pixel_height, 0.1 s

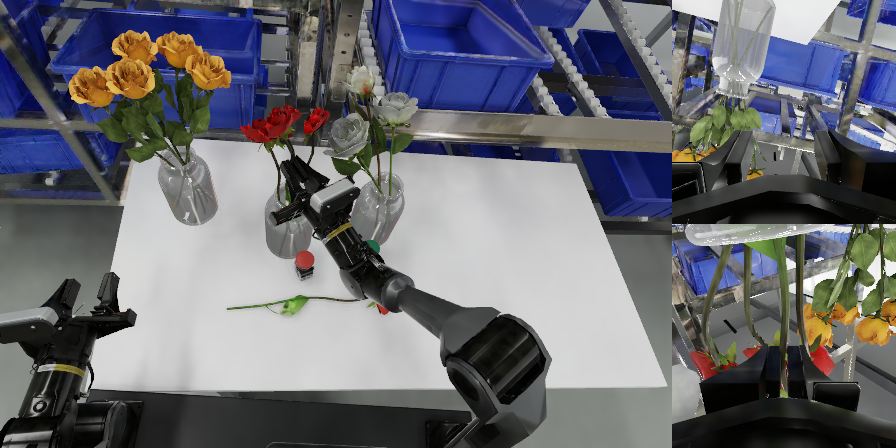R -3 565 410, -58 -17 80, -79 -12 -60, 5. L -299 635 208, -8 24 97, -97 22 -13, 48. Camera 845, 11 88 47, 99 -13 0

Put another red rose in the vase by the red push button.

R294173265502501499495 L091285211500500500501
